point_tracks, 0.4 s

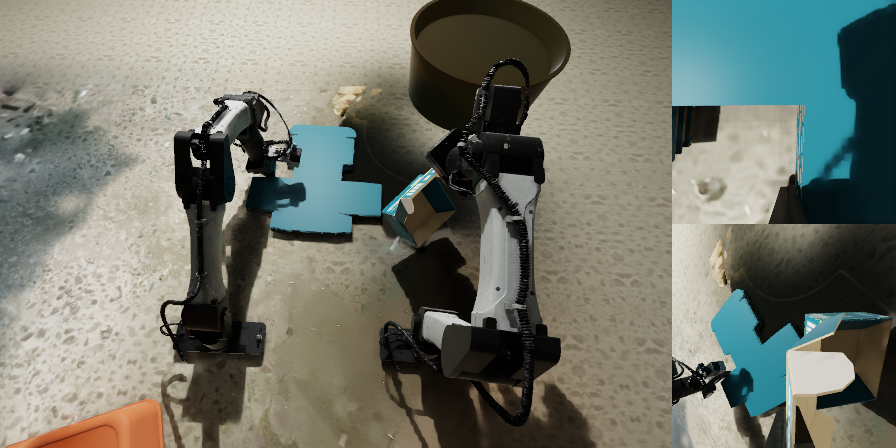R 202 -115 692, -12 -13 98, 65 74 18, 3. L -185 -139 1026, 23 55 81, -7 83 -55, 0. Camera 842, 0 -50 -87
0: (470.3, 162.4, 0.573)
1: (436.5, 160.2, 0.690)
2: (443.7, 169.4, 0.694)
10: (254.8, 145.8, 0.930)
11: (271.2, 178.5, 1.021)
12: (272.4, 173.3, 1.032)

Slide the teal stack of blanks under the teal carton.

0: (470.3, 162.3, 0.573)
1: (437.0, 160.9, 0.690)
2: (443.2, 168.8, 0.693)
10: (249.6, 160.4, 0.896)
11: (267.2, 194.9, 0.982)
12: (267.2, 189.8, 0.994)
